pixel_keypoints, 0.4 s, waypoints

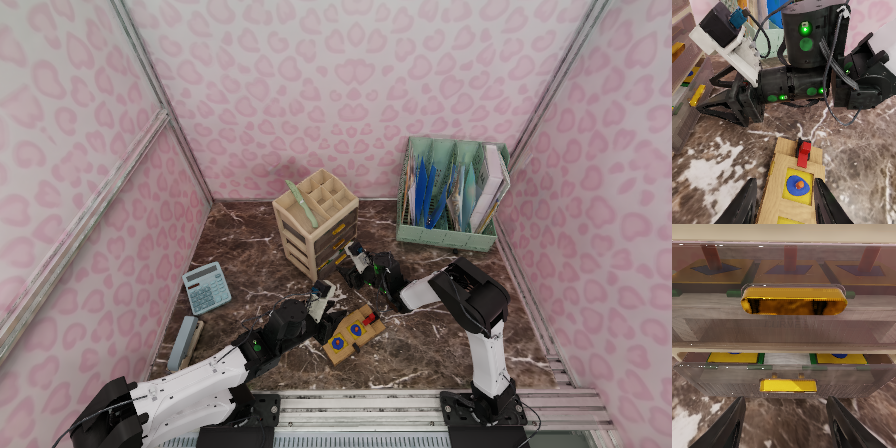R 35 127 963, -68 -27 68, 68 -57 45, 65. L 1 223 770, 70 -18 69, 69 40 -60, 43. Camera 887, -1 -64 -77

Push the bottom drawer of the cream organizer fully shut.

R534575519497566513516540517 L465656500510639497491616503
